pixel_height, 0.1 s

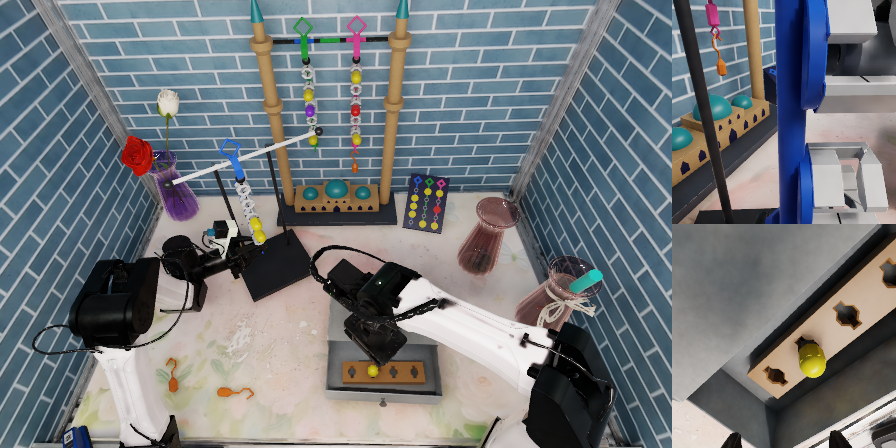R 47 709 279, -5 100 5, 68 7 -73, 43. L -211 703 542, 88 1 47, 47 1 -88, 20. Camera 847, -2 76 65, 100 3 0

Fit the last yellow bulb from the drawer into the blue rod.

R375356122498501496499 L260244144500500500489
